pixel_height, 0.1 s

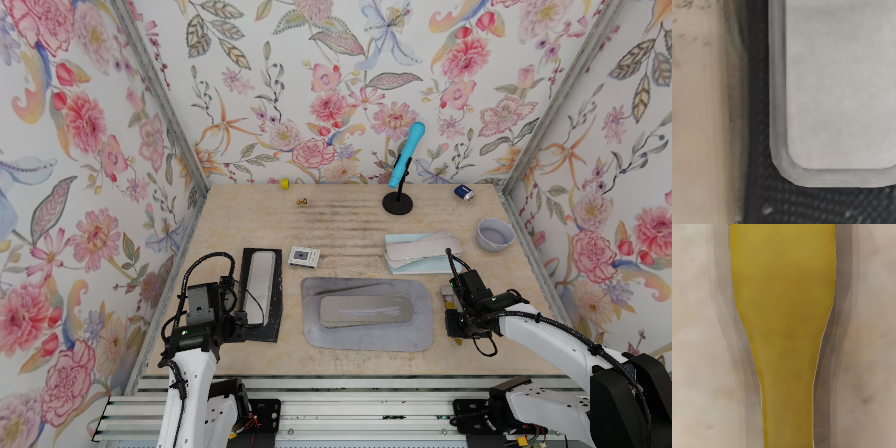R 319 832 325, 2 97 24, 100 -1 -4, 17. L -259 770 315, -1 87 49, 100 0 2, 39. Camera 863, 0 77 64, 100 1 0

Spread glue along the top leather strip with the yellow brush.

R457328028500500500495 L235323093500500500499
